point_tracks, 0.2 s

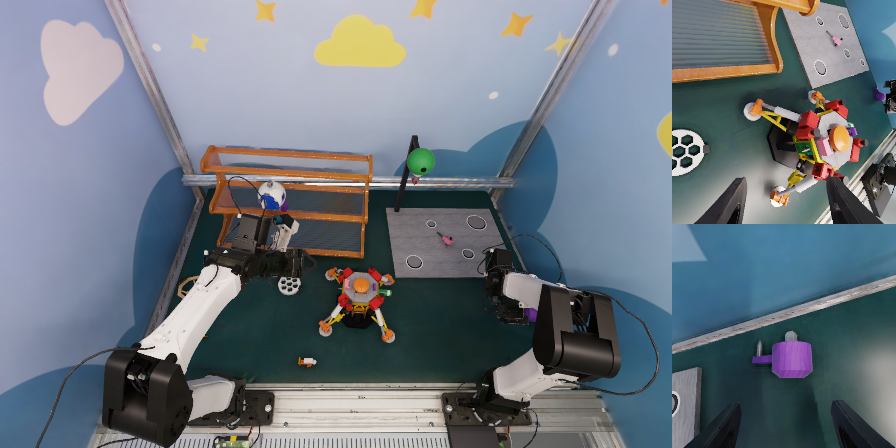R 526 237 889, 69 42 59, -18 89 -42, 65. L -81 102 795, 62 13 78, 79 -6 -61, 59. Camera 882, 2 -64 -77
0: (504.8, 295.3, 0.818)
1: (519.7, 292.5, 0.907)
2: (521.6, 322.5, 0.871)
10: (267.2, 262.1, 0.702)
11: (315.8, 264.2, 0.771)
12: (293.3, 263.7, 0.820)

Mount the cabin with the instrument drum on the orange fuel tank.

0: (505.2, 297.0, 0.821)
1: (521.4, 295.0, 0.907)
2: (524.0, 325.3, 0.868)
10: (255.6, 242.8, 0.702)
11: (300.0, 239.1, 0.791)
12: (275.0, 235.8, 0.827)
